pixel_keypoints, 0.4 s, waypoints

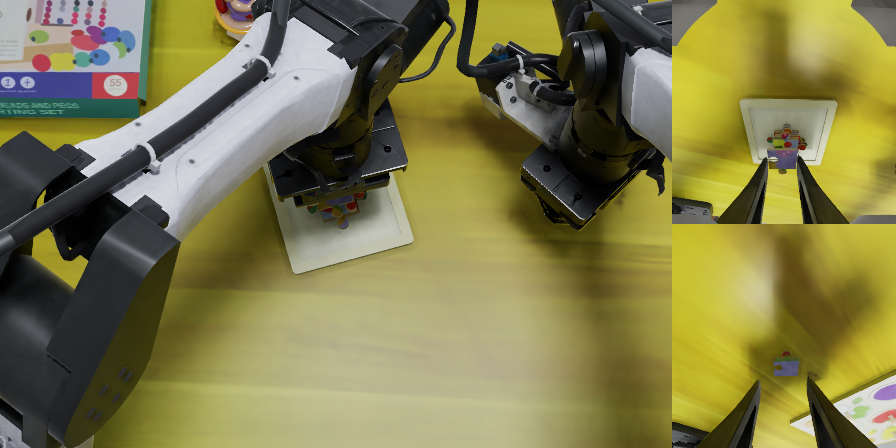R 198 -27 864, 2 32 95, 71 -67 21, 45. L -4 -31 856, 0 33 95, 96 -25 9, 28. Camera 853, -2 -31 -95

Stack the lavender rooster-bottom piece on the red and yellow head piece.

R768364499707492498762410500 L496351496524430496474450498
